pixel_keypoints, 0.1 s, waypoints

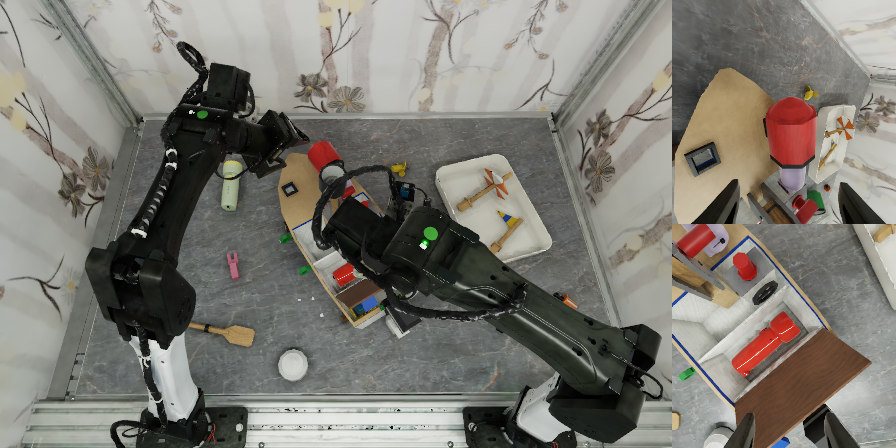R 83 57 666, 4 3 100, 99 16 -5, 45. L -85 -142 788, 58 0 81, 68 -55 -49, 69. Camera 858, 0 -45 -89

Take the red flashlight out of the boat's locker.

R547548532526543529566562520 L424381543481367537454416538
